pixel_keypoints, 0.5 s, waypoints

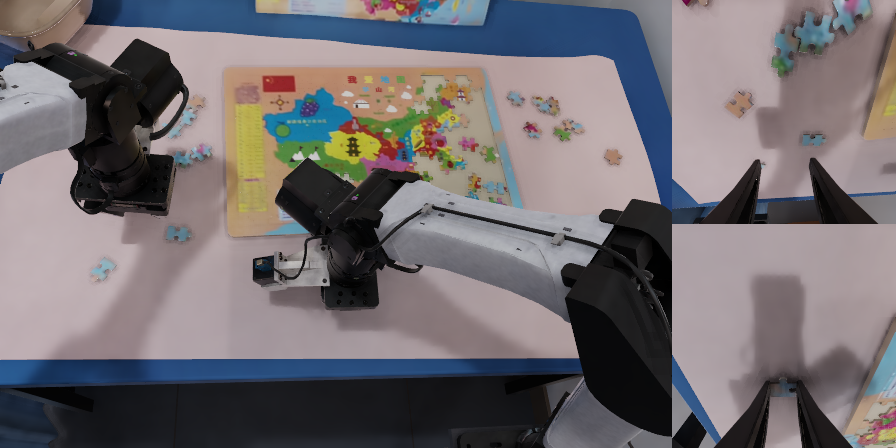R 6 85 721, -12 39 91, -5 -92 39, 28. L -253 -19 689, -12 42 90, 99 7 9, 51. Camera 700, 12 -41 -90

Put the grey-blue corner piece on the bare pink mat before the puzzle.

R519537465508622463505553475 L323429525365498520315492521
